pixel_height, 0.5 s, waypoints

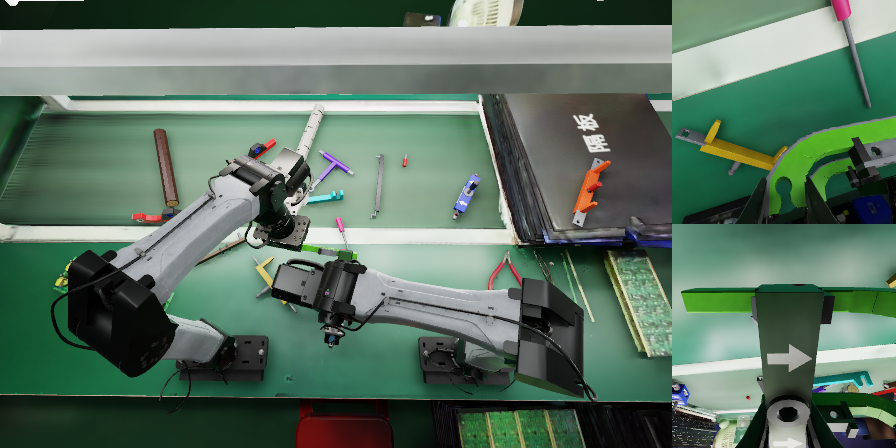R 3 654 150, 7 90 42, -99 -1 17, 26. L -104 647 216, 14 98 -12, 95 -17 -26, 25. Camera 773, -1 92 38, 100 2 0

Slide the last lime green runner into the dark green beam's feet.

R342276119500500500474 L294246129500499499475
